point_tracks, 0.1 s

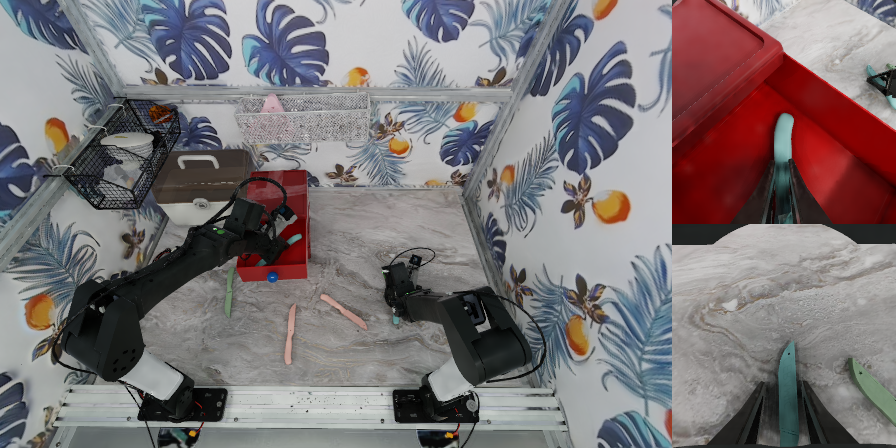R 213 198 943, 26 1 97, 91 32 -25, 39. L -145 59 854, 46 11 88, 71 55 -44, 16. Camera 872, 0 -63 -78
0: (402.9, 296.6, 0.827)
1: (395.7, 284.4, 0.950)
2: (414.1, 291.5, 0.936)
10: (254.4, 242.6, 0.748)
11: (288.4, 248.6, 0.846)
12: (280.2, 241.2, 0.862)

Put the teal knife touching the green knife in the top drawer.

0: (403.2, 297.3, 0.827)
1: (401.9, 287.4, 0.945)
2: (408.2, 289.8, 0.940)
10: (253.9, 242.8, 0.748)
11: (289.5, 250.4, 0.842)
12: (278.4, 240.1, 0.864)
